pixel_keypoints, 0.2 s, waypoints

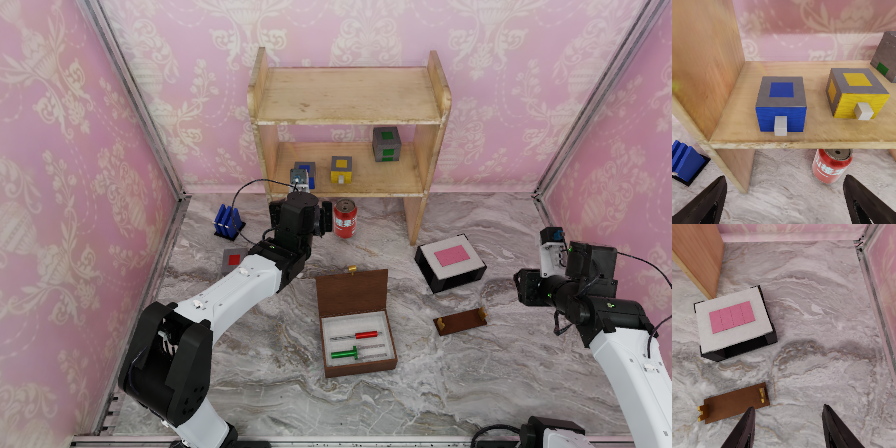R 403 114 790, 1 -9 100, 100 1 -1, 49. L -74 -47 867, 0 -51 86, 100 0 0, 85. Camera 883, -1 -64 -77

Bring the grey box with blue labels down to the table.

R726605500675581500710582500 L459500494490460493441459496
